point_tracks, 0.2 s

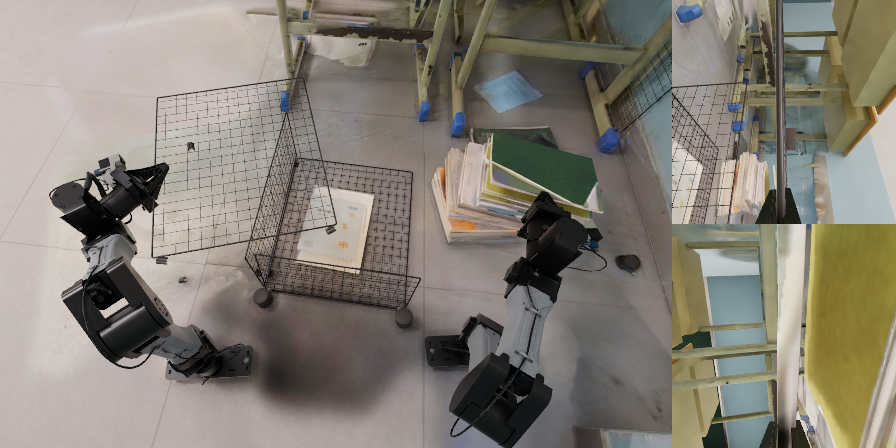R 463 -59 829, 34 -75 57, -6 58 81, 9. L -384 -124 824, 62 -69 36, 0 -47 -88, 3. Camera 960, 0 -46 -89
0: (542.3, 239.2, 0.761)
1: (546.6, 193.4, 0.817)
2: (540.0, 201.6, 0.840)
10: (117.9, 204.7, 0.780)
11: (160.7, 165.0, 0.813)
12: (165.1, 171.3, 0.834)

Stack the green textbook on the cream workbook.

0: (535.9, 238.8, 0.757)
1: (531.2, 193.4, 0.822)
2: (527.4, 199.4, 0.838)
10: (118.0, 204.7, 0.780)
11: (161.2, 165.5, 0.815)
12: (164.9, 170.9, 0.832)
